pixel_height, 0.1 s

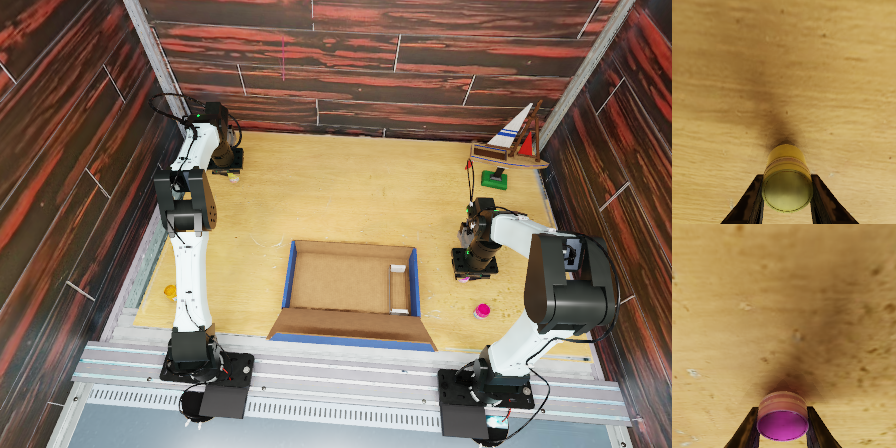R 341 862 406, 0 100 -1, 100 0 -3, 31. L -306 837 733, -1 97 25, 100 0 4, 31. Camera 883, 1 84 55, 100 -1 0

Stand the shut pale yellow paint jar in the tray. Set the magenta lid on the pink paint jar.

R476286056501518500487 L231161105506500500488
